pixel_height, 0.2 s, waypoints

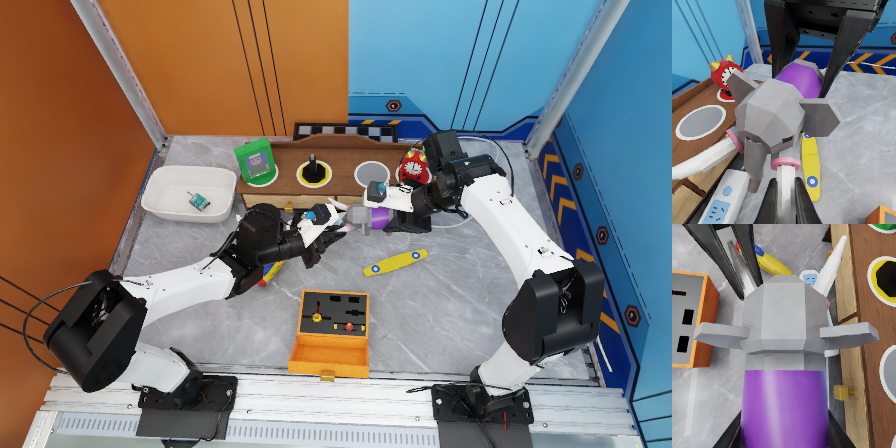R 98 697 458, -60 79 16, 3 -17 98, 47. L -5 711 433, 87 27 42, 39 14 -91, 12. Camera 905, -1 84 54, 100 2 0

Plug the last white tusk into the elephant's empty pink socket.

R388218208500500500454 L340231199502501499522
